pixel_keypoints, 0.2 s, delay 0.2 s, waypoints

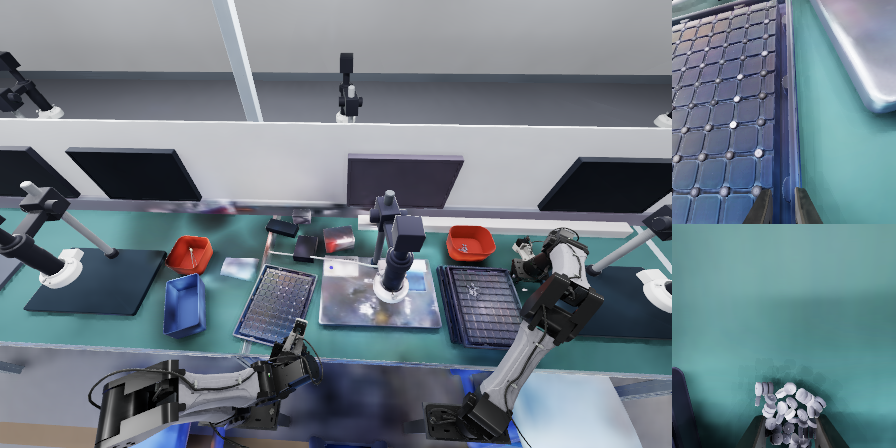R 636 190 952, -2 49 87, 99 10 -3, 30. L -124 350 831, 7 -26 96, 95 32 2, 15. Camera 890, -1 -62 -78

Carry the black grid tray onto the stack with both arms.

R709555471682570479688571479 L450713500463670500457667500
